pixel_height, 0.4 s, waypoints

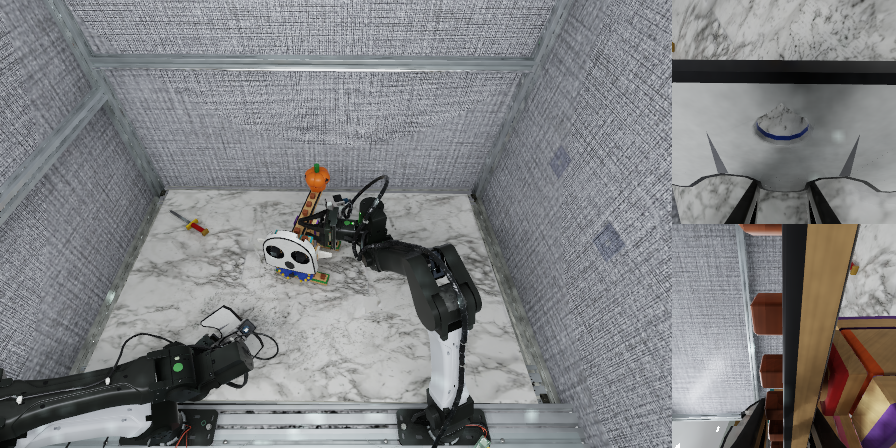R -79 663 547, -99 1 15, 1 100 -1, 26. L -268 799 282, -9 77 64, 69 51 -52, 33. Camera 869, 0 77 64, 100 -1 0

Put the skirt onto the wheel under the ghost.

R304225207500500500474 L247331082533485460467
